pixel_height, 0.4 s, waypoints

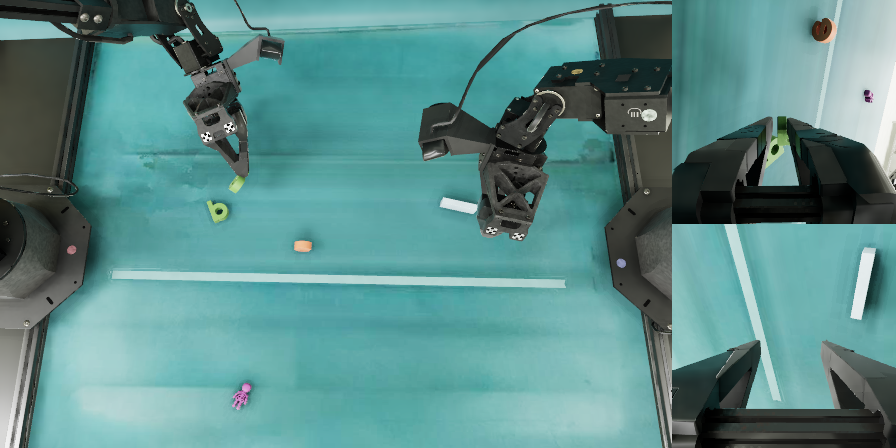R 196 610 178, -8 94 -34, 21 35 91, 36. L -136 634 264, 34 64 -69, 15 -76 -63, 6. Camera 692, -1 96 27, 100 1 0

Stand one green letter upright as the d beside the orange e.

R487218082500500500501 L272176063507545464494
